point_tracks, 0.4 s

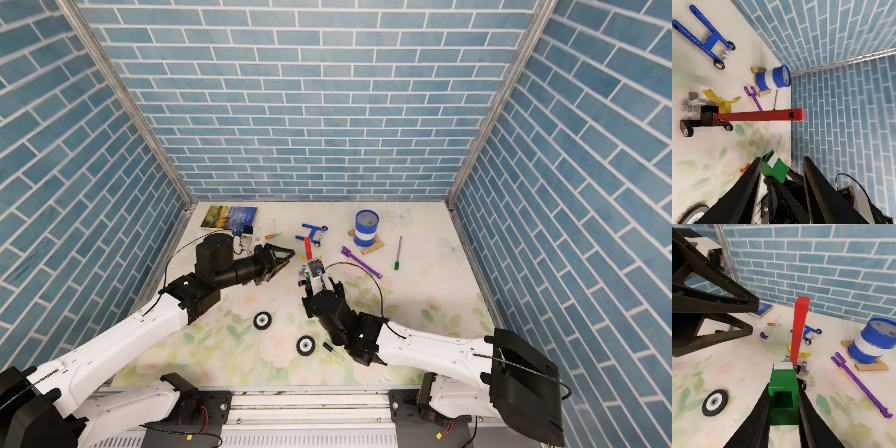R -61 147 673, -41 -43 80, 90 -33 28, 25. L -128 88 667, 76 -17 63, 44 -58 -69, 41. Camera 801, 1 -64 -77
0: (330.8, 311.0, 0.576)
1: (305.4, 282.5, 0.666)
2: (320.8, 275.9, 0.679)
10: (242.8, 270.3, 0.591)
11: (291.3, 251.4, 0.646)
12: (284.2, 262.8, 0.688)

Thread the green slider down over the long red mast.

0: (326.2, 301.6, 0.551)
1: (307.6, 259.2, 0.623)
2: (315.4, 257.2, 0.629)
10: (243.2, 258.6, 0.590)
11: (294.1, 241.6, 0.614)
12: (292.9, 257.9, 0.655)
